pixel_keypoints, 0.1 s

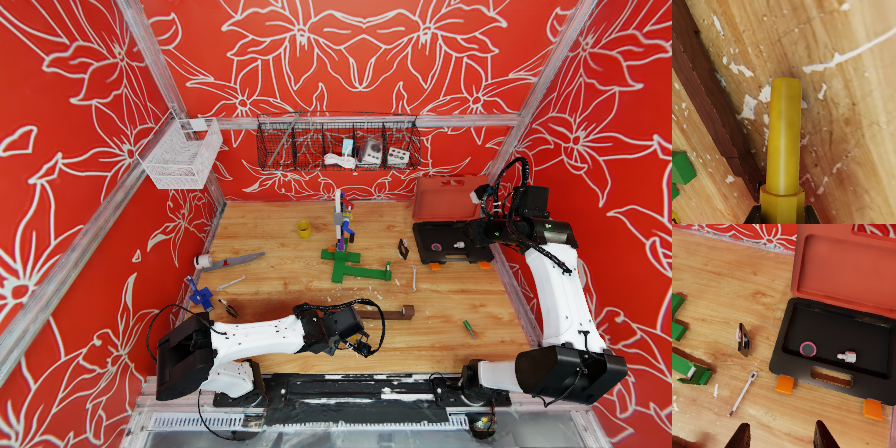R 376 12 763, -20 -4 98, 96 -21 19, 35. L -4 314 813, 16 26 95, -40 90 -18, 24. Camera 881, -1 -65 -76

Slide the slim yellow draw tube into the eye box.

R667510500624510499642503501 L510661523521639524523631511
